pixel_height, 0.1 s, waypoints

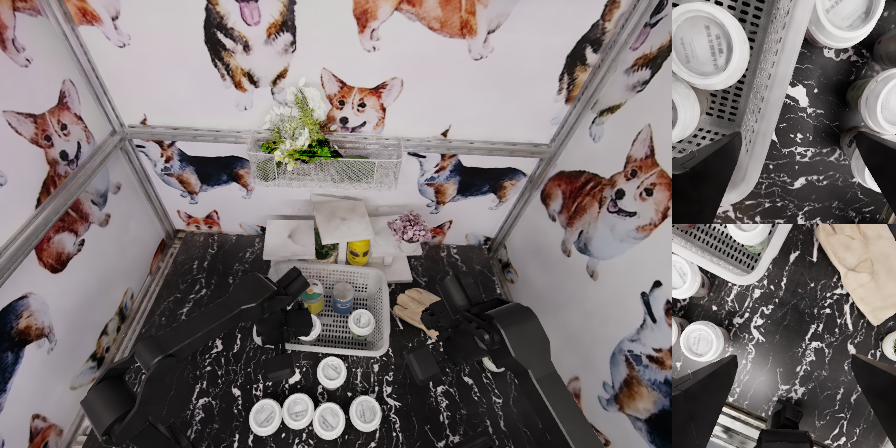R 228 652 259, -10 97 23, 92 0 40, 82. L -105 758 308, 13 99 -4, 22 -7 -97, 81. Camera 893, 2 72 69, 100 -3 0

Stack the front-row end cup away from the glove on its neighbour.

R440355242500499500501 L273391119499489506501
